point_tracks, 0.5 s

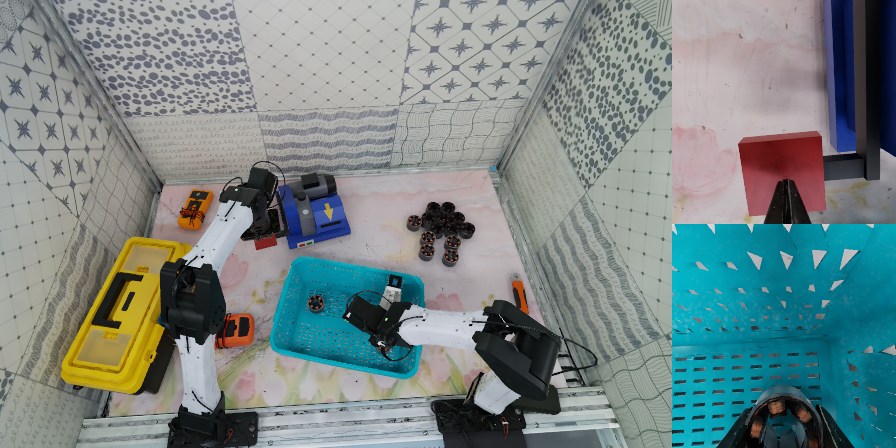R 135 241 995, 15 3 99, 97 19 -15, 42. L -199 23 1046, -5 29 96, 98 -16 10, 2. Camera 995, -1 -56 -83
0: (386.7, 327.0, 0.876)
1: (375.8, 313.6, 1.000)
2: (399.4, 319.1, 0.990)
10: (257.1, 219.3, 0.932)
11: (267.4, 231.9, 1.048)
12: (259.3, 233.2, 1.045)

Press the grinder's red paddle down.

0: (387.9, 317.1, 0.830)
1: (377.9, 304.9, 0.953)
2: (398.2, 309.3, 0.945)
10: (257.1, 219.3, 0.932)
11: (267.4, 232.0, 1.047)
12: (259.4, 233.2, 1.045)
